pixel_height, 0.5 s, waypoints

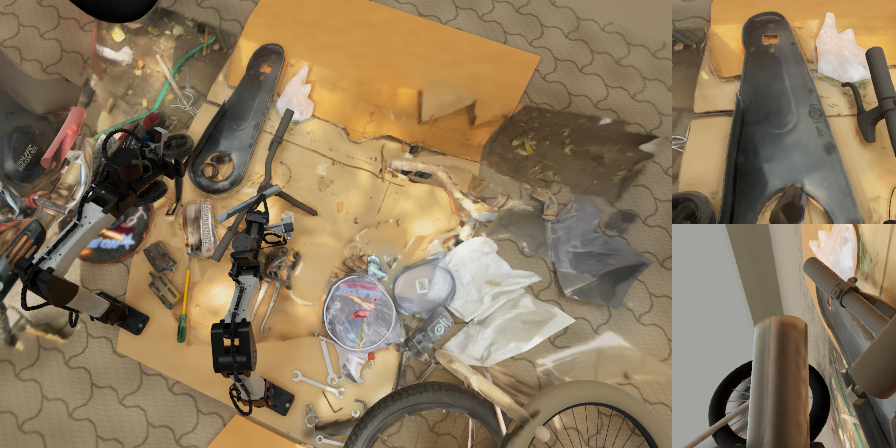R -229 1064 304, 16 8 98, -18 98 -5, 27. L -469 977 437, 43 45 78, 88 0 -48, 81. Camera 1244, 0 98 21, 100 0 0

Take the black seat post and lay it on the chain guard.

R261198220512501503473 L178148267500500500501
